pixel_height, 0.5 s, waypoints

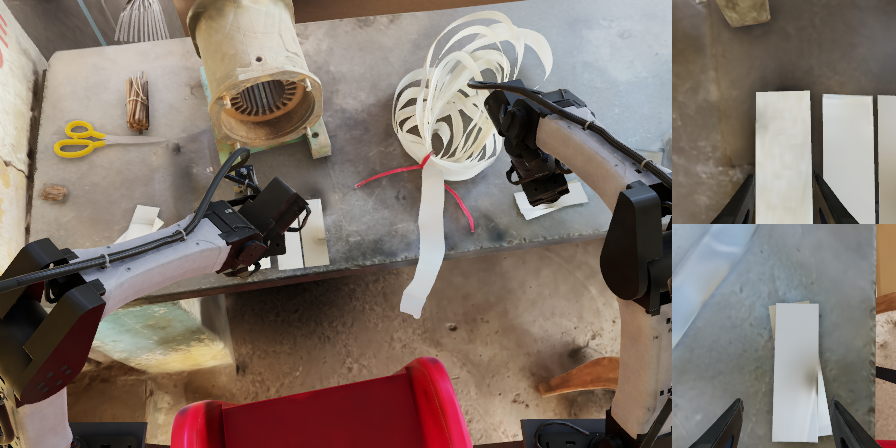R 377 817 449, 51 86 9, 20 -2 -98, 59. L -137 834 357, -9 88 46, 99 2 15, 40. Camera 866, 0 91 41, 100 0 0

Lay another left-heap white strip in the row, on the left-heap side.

R539192022497502499501 L259234028499501500495
